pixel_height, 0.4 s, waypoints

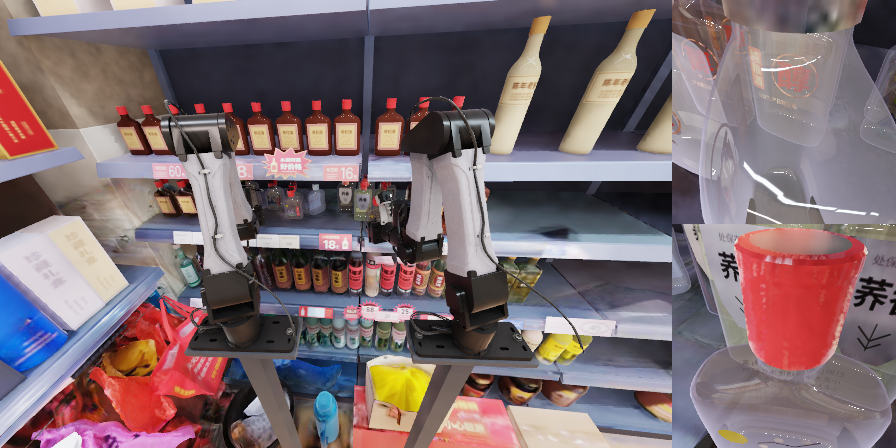R 117 398 629, -27 29 92, 96 0 28, 61. L -321 384 695, -33 31 89, 94 2 34, 31. Camera 420, -2 53 85, 100 3 0

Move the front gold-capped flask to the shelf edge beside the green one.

R376224022500500500490 L248214050508551498490
